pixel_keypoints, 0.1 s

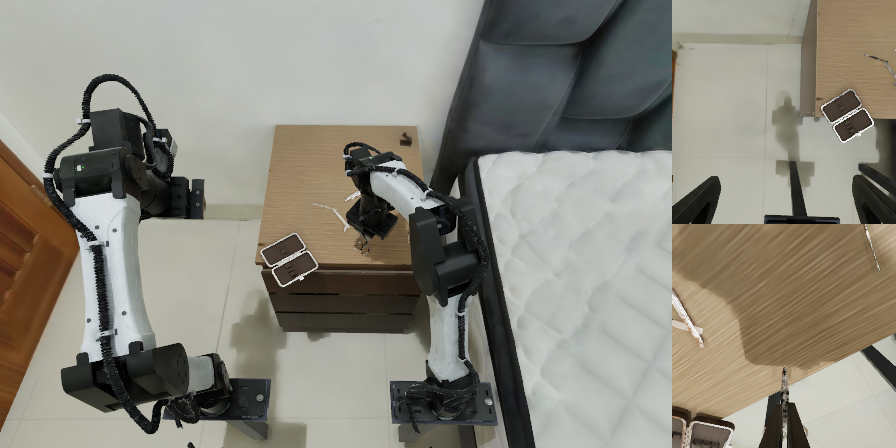R 80 32 969, 0 56 83, 81 49 -33, 4. L -290 -34 725, -1 10 100, 100 -1 1, 94. Camera 1374, 0 -56 -83

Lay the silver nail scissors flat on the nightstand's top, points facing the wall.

R541466503534509500540512504 L309454500
